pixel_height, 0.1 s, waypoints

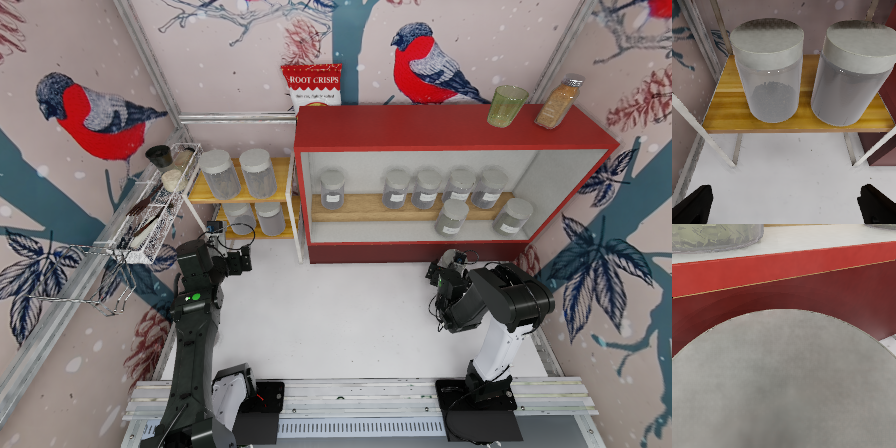R 392 816 498, 40 28 87, 91 -2 -42, 91. L -292 626 443, -1 44 90, 100 0 1, 92. Camera 883, 0 76 65, 100 0 0

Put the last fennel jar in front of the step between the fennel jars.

R450268062499498499494 L231248257501501500500
